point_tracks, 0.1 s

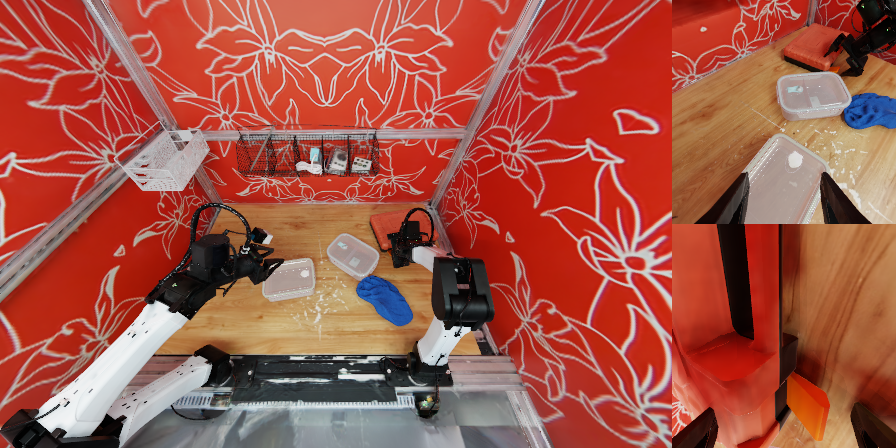R 246 111 890, -9 12 99, 18 98 -10, 90. L -187 100 628, 62 -15 77, 70 54 -46, 52. Camera 790, -1 -65 -76
0: (404.6, 249.6, 0.771)
1: (390.2, 237.2, 0.896)
2: (395.6, 262.2, 0.884)
10: (235.8, 269.0, 0.535)
11: (281.7, 264.0, 0.611)
12: (268.4, 249.5, 0.644)

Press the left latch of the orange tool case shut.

0: (404.9, 250.4, 0.772)
1: (390.1, 237.6, 0.896)
2: (395.5, 262.6, 0.886)
10: (235.9, 269.0, 0.535)
11: (281.8, 264.0, 0.611)
12: (268.4, 249.5, 0.644)
